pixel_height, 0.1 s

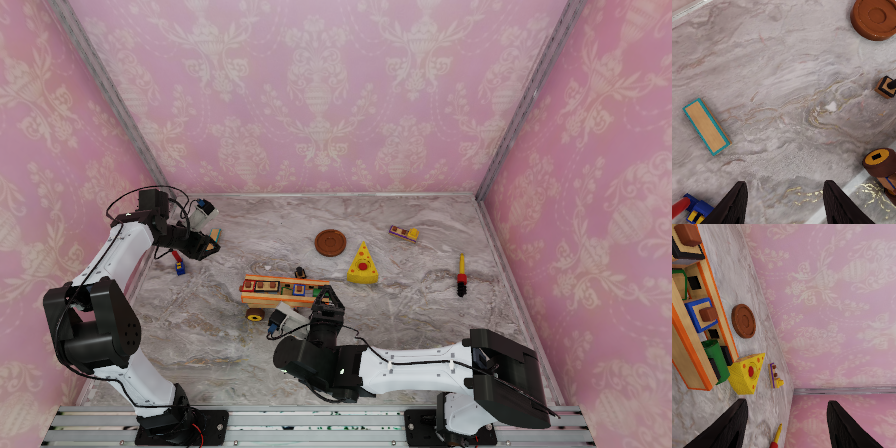R -34 667 338, 0 17 99, 25 -95 16, 60. L -363 721 534, 38 82 43, 80 -6 -60, 55. Camera 872, -1 77 64, 100 1 0

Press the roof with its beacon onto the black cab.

R342292208482496504501 L210244151500500500501
